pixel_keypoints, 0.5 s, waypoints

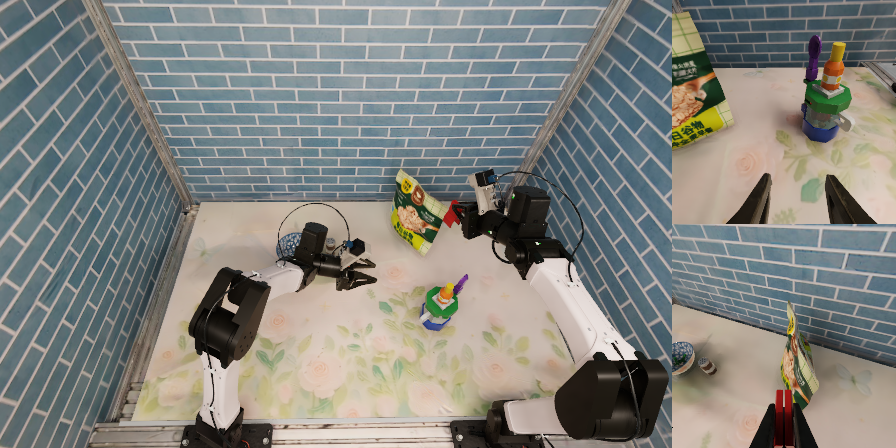R 296 -40 830, -40 -39 83, 91 -29 30, 12. L 93 127 899, 96 18 22, 0 76 -65, 41. Camera 916, 1 -63 -77

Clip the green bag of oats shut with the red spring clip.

R647469543607444537616440534 L491562500536586503535560498
